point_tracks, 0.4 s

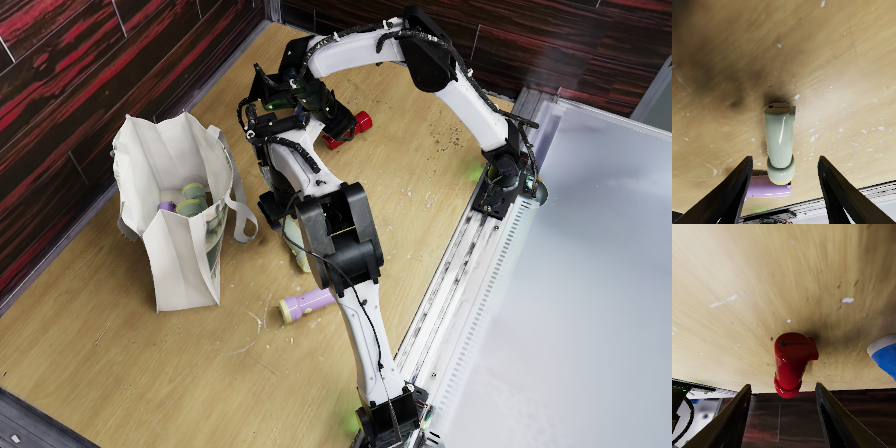R 10 -216 1229, 36 28 89, -63 -63 45, 64. L -80 -1 1077, 4 58 81, 86 -44 27, 65. Camera 969, 0 -54 -84
0: (319.9, 103.1, 1.122)
1: (352.4, 138.8, 1.210)
2: (328.6, 118.3, 1.248)
10: (288.5, 184.8, 0.979)
11: (314.1, 214.3, 1.088)
12: (276.4, 233.0, 1.065)

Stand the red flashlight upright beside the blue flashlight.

0: (323.0, 114.0, 1.160)
1: (351.7, 148.3, 1.251)
2: (330.0, 128.3, 1.285)
10: (286.4, 181.4, 0.971)
11: (311.3, 210.1, 1.082)
12: (272.8, 228.9, 1.059)
